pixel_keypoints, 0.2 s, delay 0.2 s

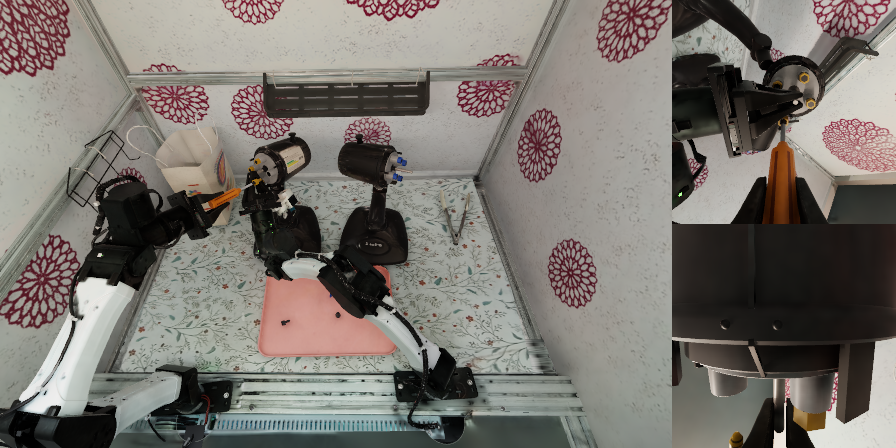R -208 -116 801, -21 -98 -4, -71 13 69, 7. L -255 -53 705, 56 -46 69, -37 -88 -28, 20. Camera 894, -3 -61 -79

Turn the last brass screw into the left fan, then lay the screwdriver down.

R428501500420429503416432497 L343496523389452521393464513
